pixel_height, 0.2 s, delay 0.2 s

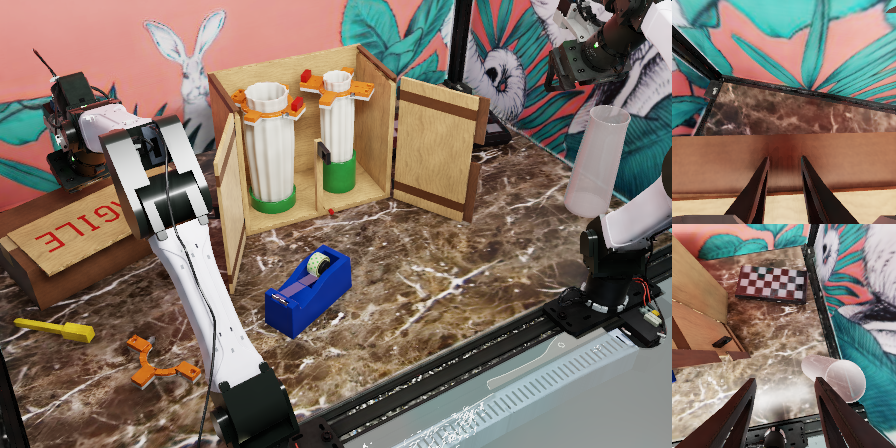R 376 524 1035, -21 80 57, 94 0 35, 63. L -445 684 993, -47 74 49, 73 1 68, 35. Camera 797, 0 62 78, 100 0 0

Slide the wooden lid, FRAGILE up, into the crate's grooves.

R567083273500500500501 L087202075491499488499
